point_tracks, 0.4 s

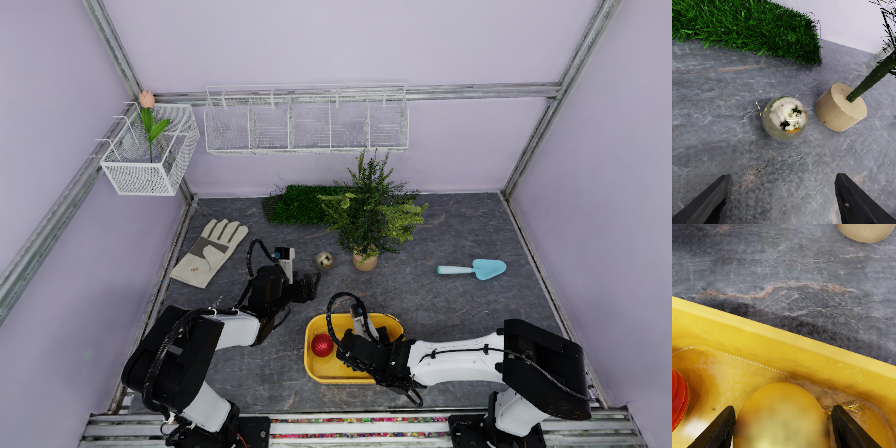R 61 290 861, -21 -3 98, 95 -26 19, 69. L -83 142 931, 46 -31 83, 87 -3 -49, 72. Camera 879, -1 -64 -77
0: (374.9, 357.5, 0.744)
1: (343.3, 343.4, 0.852)
2: (375.9, 332.2, 0.869)
10: (279.9, 297.0, 0.831)
11: (320.0, 276.3, 0.908)
12: (292.5, 274.8, 0.954)

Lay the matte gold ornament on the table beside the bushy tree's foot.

0: (374.4, 357.9, 0.743)
1: (347.0, 343.0, 0.854)
2: (372.2, 334.1, 0.867)
10: (279.9, 297.0, 0.831)
11: (320.2, 276.3, 0.908)
12: (292.3, 274.8, 0.954)
